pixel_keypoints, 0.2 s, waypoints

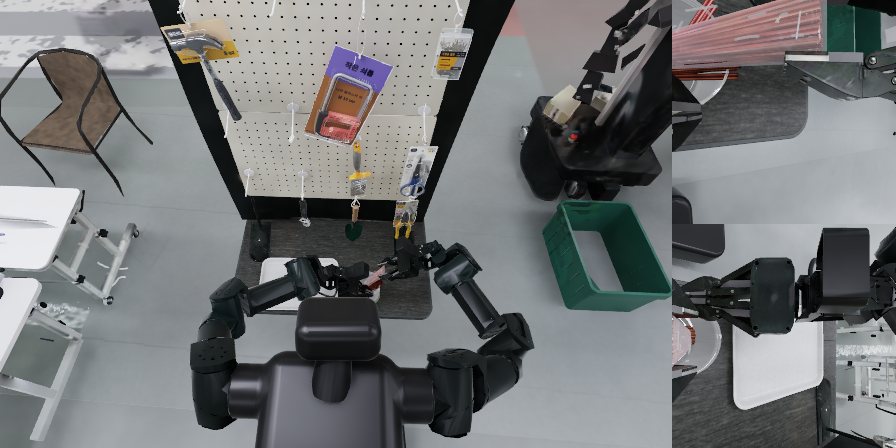R 161 161 1352, -77 32 56, 5 -83 55, 36. L 113 248 1399, 72 42 55, -5 83 -56, 4. Camera 1394, -2 -56 -83

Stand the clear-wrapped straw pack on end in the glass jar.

R572564523543582529543574515 L508587500532607502532602498
